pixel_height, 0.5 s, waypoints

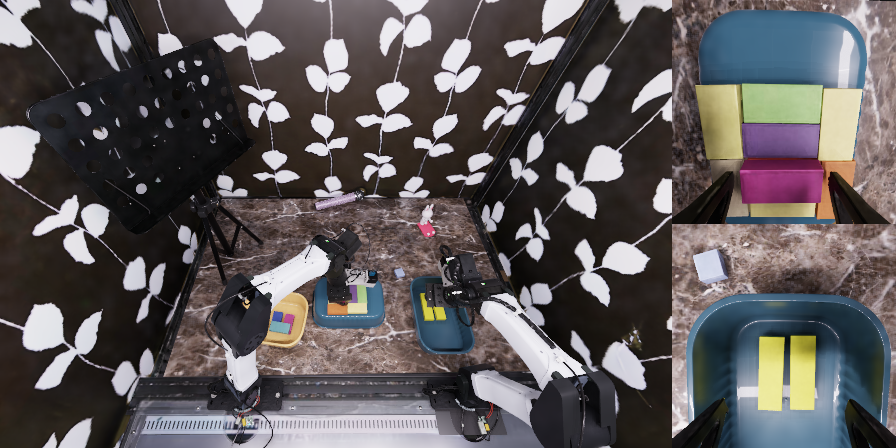R 339 804 351, -3 93 36, 100 3 1, 85. L 36 799 366, 22 97 0, 0 0 -100, 75. Camera 899, 1 78 62, 100 -2 0

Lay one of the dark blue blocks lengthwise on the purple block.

R440297095500500500499 L337287150500500500501
